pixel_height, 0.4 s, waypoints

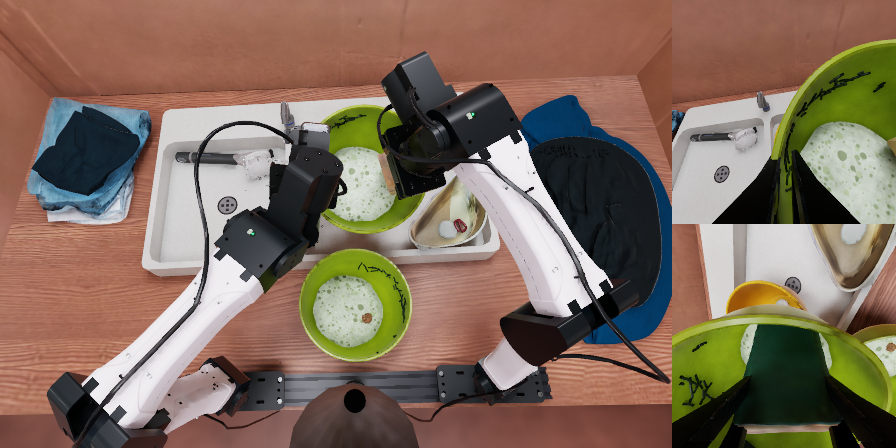R 81 583 331, -18 94 30, 29 34 -90, 55. L -65 567 347, 1 49 87, 99 12 -8, 7. Camera 887, -3 93 38, 100 4 0

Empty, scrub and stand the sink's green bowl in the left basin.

R373197292479494519460 L307158321500497500493
